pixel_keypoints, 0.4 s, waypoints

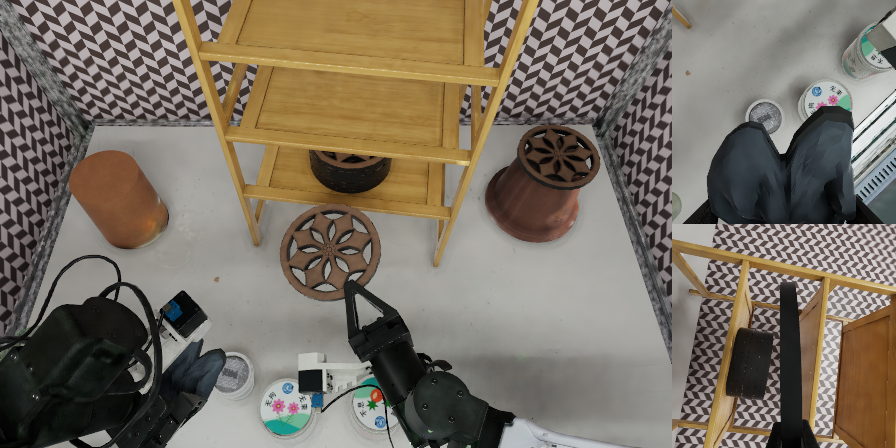R 24 86 628, -45 -78 44, -19 -40 -90, 9. L -180 176 550, 33 16 93, 73 58 -36, 73. Camera 830, -1 -51 -86

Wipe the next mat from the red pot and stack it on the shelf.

R569721482539586485539578498 L246774496345773513315725485
